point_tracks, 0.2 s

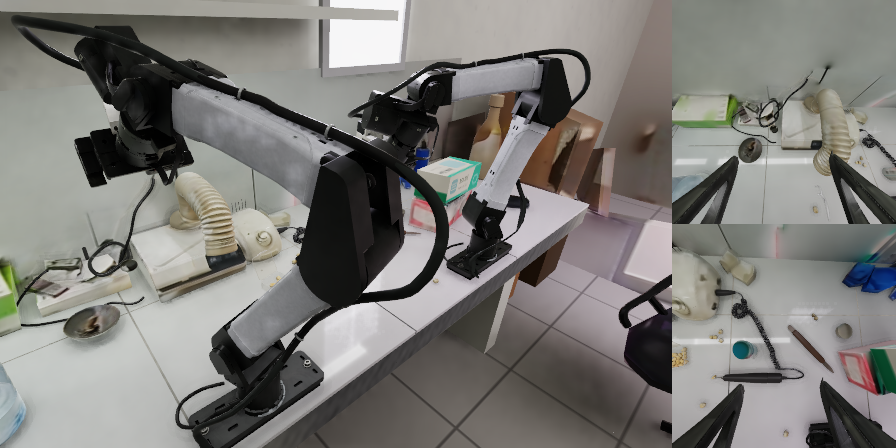R 96 -102 875, -33 52 79, 77 -34 55, 75. L -313 -89 581, -53 16 83, 77 -32 56, 92. Camera 519, 2 -88 -48
0: (401.0, 144.4, 0.780)
1: (362.4, 185.8, 0.849)
2: (391.1, 174.5, 0.901)
10: (141.8, 139.6, 0.482)
11: (170.2, 158.4, 0.612)
12: (93.0, 175.6, 0.550)

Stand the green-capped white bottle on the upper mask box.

0: (393.7, 150.3, 0.750)
1: (351.6, 187.9, 0.824)
2: (383.6, 178.9, 0.872)
